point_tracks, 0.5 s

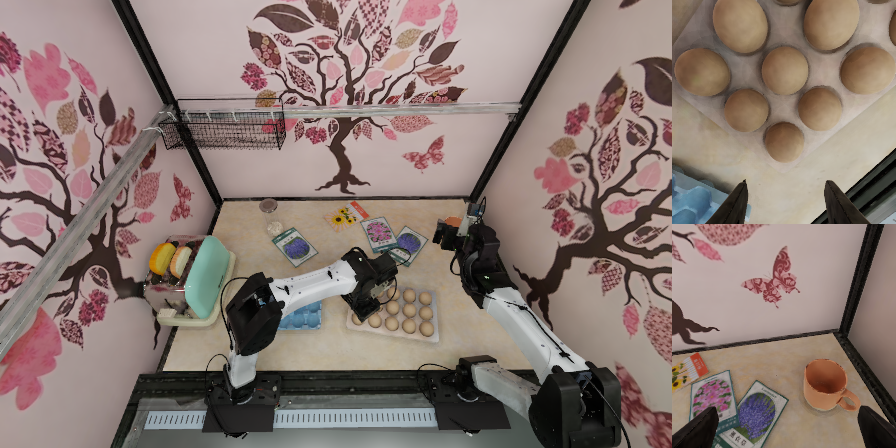R 354 3 799, 14 -56 82, 99 14 -7, 94. L 72 252 806, 9 60 80, 58 62 -53, 54. Camera 888, -1 -64 -77
0: (466.4, 251.0, 0.702)
1: (436.6, 222.2, 0.804)
2: (476.0, 227.6, 0.795)
10: (359.7, 292.6, 0.711)
11: (368.4, 318.6, 0.787)
12: (352.7, 299.0, 0.826)

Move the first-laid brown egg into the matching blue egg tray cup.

10: (362.7, 295.8, 0.742)
11: (367.9, 322.4, 0.815)
12: (353.0, 303.4, 0.853)
